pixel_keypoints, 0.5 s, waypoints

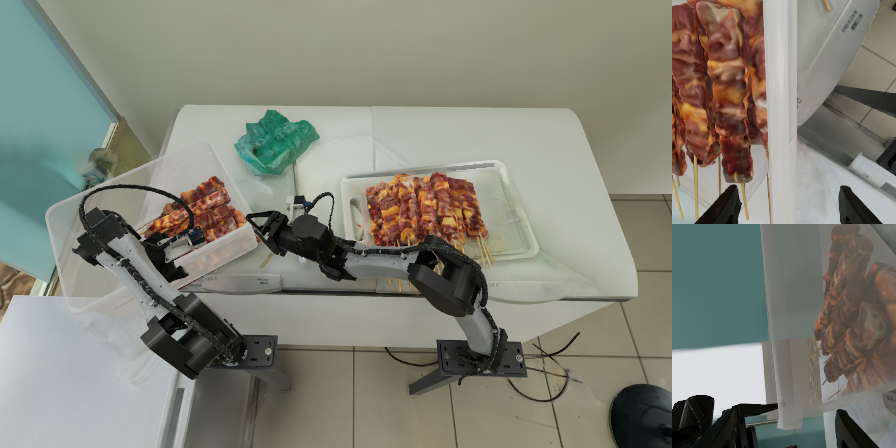R -197 2 896, -88 -31 35, 15 53 84, 61. L -370 92 867, 17 22 96, 50 82 -27, 61. Camera 973, -2 -47 -88

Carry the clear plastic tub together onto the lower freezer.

R456522504410486510420510502 L315553529351580530340540523
